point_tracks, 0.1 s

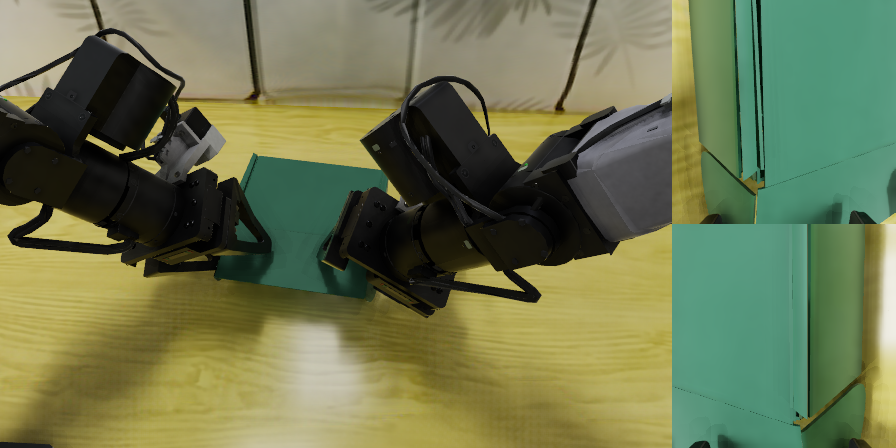R 20 39 580, -46 21 86, 82 49 32, 64. L -97 25 587, 59 36 72, 81 -26 -53, 61. Camera 514, 0 -67 -75
0: (432.1, 241.3, 0.476)
1: (320.2, 243.8, 0.566)
2: (391.6, 285.0, 0.593)
10: (131.4, 201.7, 0.501)
11: (266.8, 239.5, 0.566)
12: (206.6, 259.5, 0.609)

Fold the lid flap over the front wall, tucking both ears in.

0: (431.0, 241.2, 0.476)
1: (319.1, 244.0, 0.566)
2: (389.7, 284.6, 0.593)
10: (131.7, 201.7, 0.501)
11: (267.5, 239.6, 0.565)
12: (206.4, 259.7, 0.609)
